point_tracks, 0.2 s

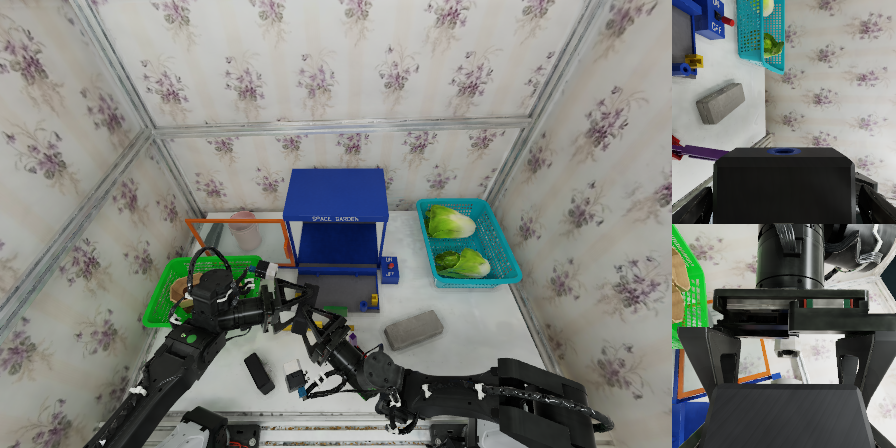R -64 201 612, -73 -61 31, 23 -65 -73, 76. L -74 173 631, 93 -7 37, 24 -64 -73, 94. Camera 860, -3 -66 -75
0: (347.9, 361.3, 0.574)
1: (302.7, 327.2, 0.647)
2: (309.5, 308.7, 0.577)
10: (245.1, 313.1, 0.587)
11: (306.5, 290.5, 0.590)
12: (298.5, 313.9, 0.673)

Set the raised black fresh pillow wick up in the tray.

0: (347.8, 361.4, 0.574)
1: (303.1, 326.3, 0.643)
2: (309.1, 309.8, 0.580)
10: (249.5, 311.0, 0.593)
11: (310.2, 287.7, 0.596)
12: (301.7, 311.5, 0.680)
